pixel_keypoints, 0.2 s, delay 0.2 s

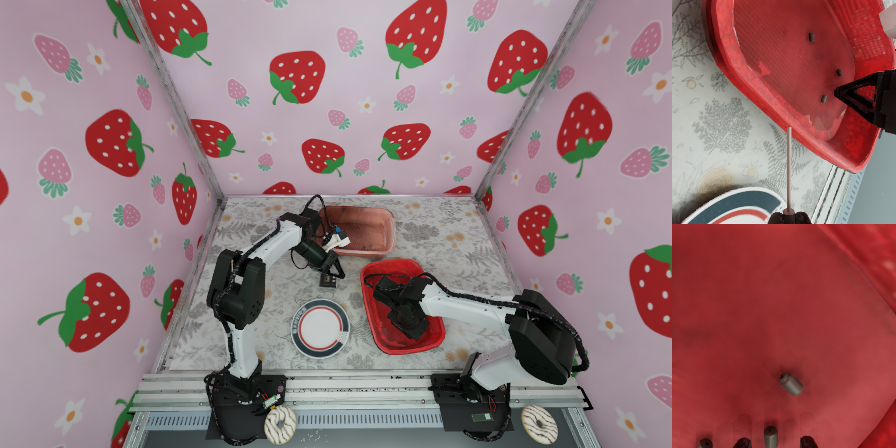R 211 318 824, 12 61 79, 72 50 -49, 22. L 15 157 834, 71 63 31, 45 -6 -89, 4. Camera 878, 0 -63 -77

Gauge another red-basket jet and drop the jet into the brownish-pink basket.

R572635507561645510575663505 L476541500506577505504575495
